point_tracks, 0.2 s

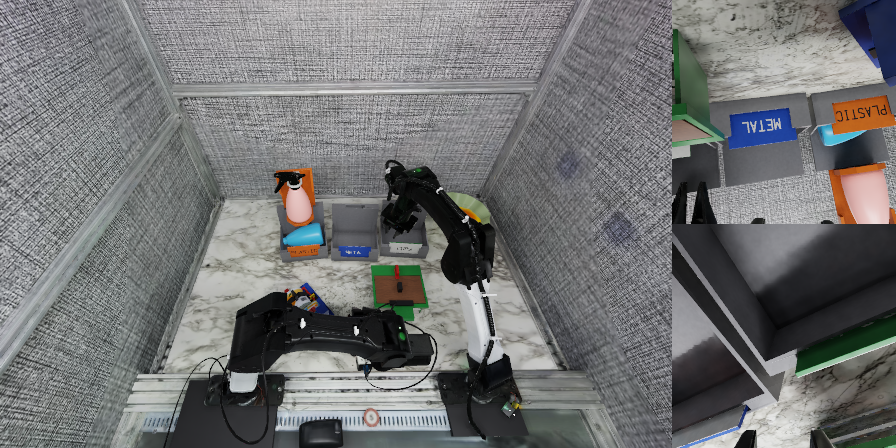R 186 29 931, -13 62 77, 80 53 -28, 24. L 62 230 736, -18 -18 97, -98 -4 -19, 25. Camera 856, -2 -66 -75
0: (403.1, 209.1, 0.838)
1: (386.0, 229.3, 0.937)
2: (397.4, 236.4, 0.924)
10: (373.4, 337.1, 0.620)
11: (351.2, 311.2, 0.732)
12: (367.5, 310.8, 0.740)

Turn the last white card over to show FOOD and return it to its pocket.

0: (407.5, 208.9, 0.840)
1: (392.4, 228.7, 0.943)
2: (402.2, 237.4, 0.923)
10: (373.4, 337.0, 0.620)
11: (351.1, 311.2, 0.732)
12: (367.6, 310.8, 0.741)
